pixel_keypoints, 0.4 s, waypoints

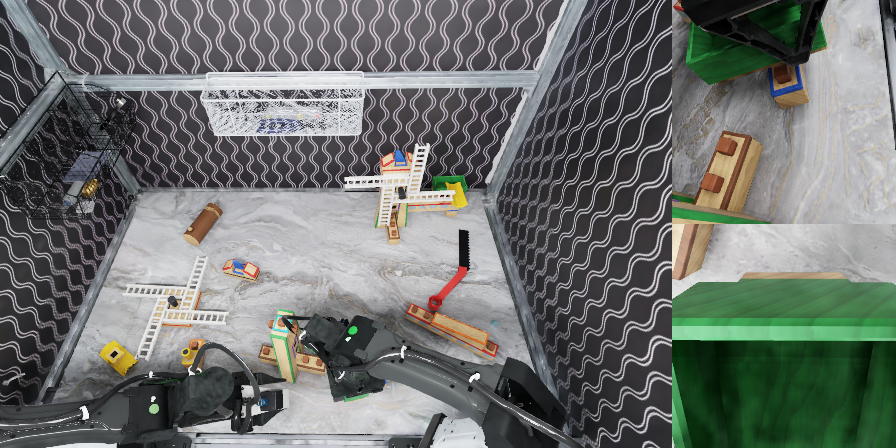R 37 338 783, 2 62 78, 98 -17 12, 52. L -112 341 755, 78 16 61, 9 93 -35, 45. Camera 914, -1 -62 -79

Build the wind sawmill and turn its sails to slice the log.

R520719509511749511526743505 L387766500445784498443726501
